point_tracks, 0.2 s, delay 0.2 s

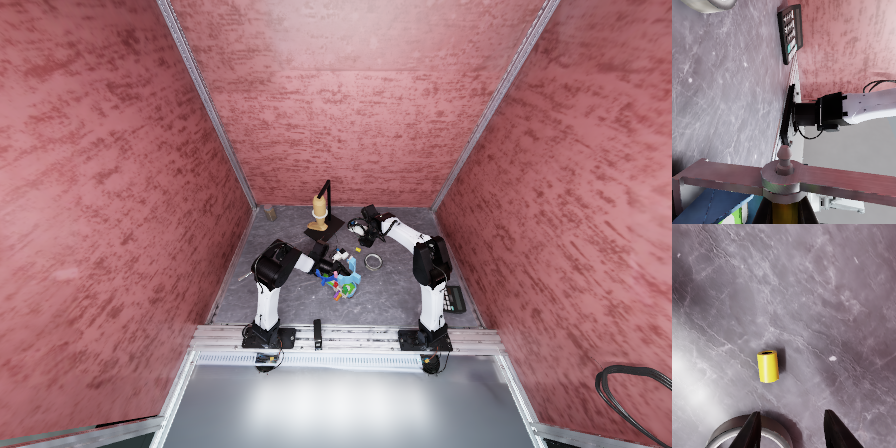R 140 89 957, -21 42 88, 53 -71 46, 37. L 60 240 848, 92 39 -7, 16 -52 -84, 14. Camera 873, 1 -64 -77
0: (372.5, 232.6, 0.851)
1: (360.9, 245.8, 0.944)
2: (366.0, 237.3, 0.970)
10: (325.0, 266.4, 0.857)
11: (350.1, 276.1, 0.834)
12: (348.5, 278.2, 0.862)

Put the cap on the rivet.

0: (372.0, 234.8, 0.872)
1: (360.6, 249.8, 0.955)
2: (365.3, 241.7, 0.987)
10: (325.0, 266.4, 0.856)
11: (349.8, 276.5, 0.839)
12: (348.8, 277.8, 0.856)
